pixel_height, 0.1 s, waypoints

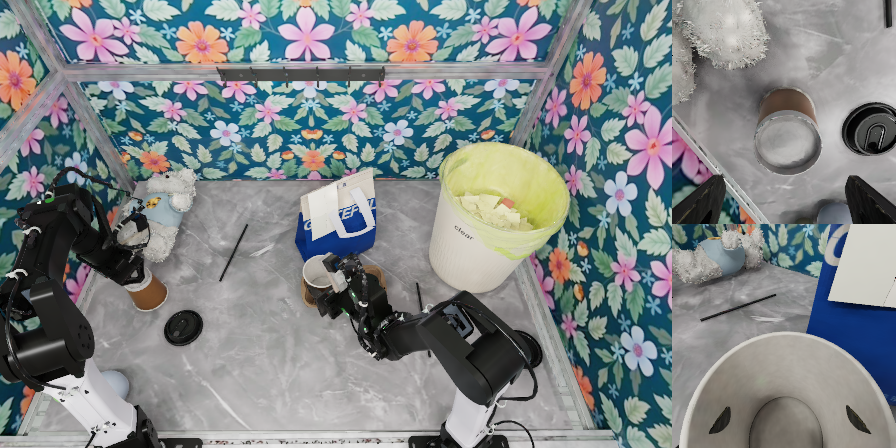R -26 804 468, -61 33 72, 76 -2 66, 76. L -479 757 464, 7 99 15, 88 1 -48, 86. Camera 895, 0 78 62, 100 0 0

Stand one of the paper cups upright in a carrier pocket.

R324279092500500500514 L126270139500500500499
